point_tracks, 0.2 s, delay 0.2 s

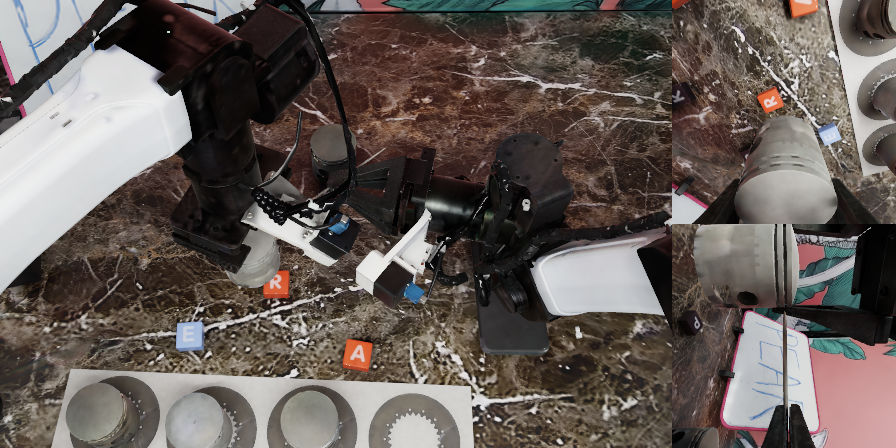R 5 -40 655, -97 -20 14, -2 -49 -87, 2. L -90 12 623, 1 49 87, -40 80 -44, 59. Camera 713, -2 -48 -88
0: (457.9, 208.3, 0.638)
1: (341.5, 191.1, 0.665)
2: (341.1, 179.3, 0.645)
10: (222.9, 166.5, 0.519)
11: (224.3, 270.1, 0.606)
12: (261.6, 204.3, 0.641)

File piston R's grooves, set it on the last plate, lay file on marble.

0: (457.1, 208.4, 0.639)
1: (340.6, 191.6, 0.664)
2: (340.1, 181.1, 0.647)
10: (225.2, 165.4, 0.521)
11: (235.6, 251.2, 0.617)
12: (253.4, 219.2, 0.635)
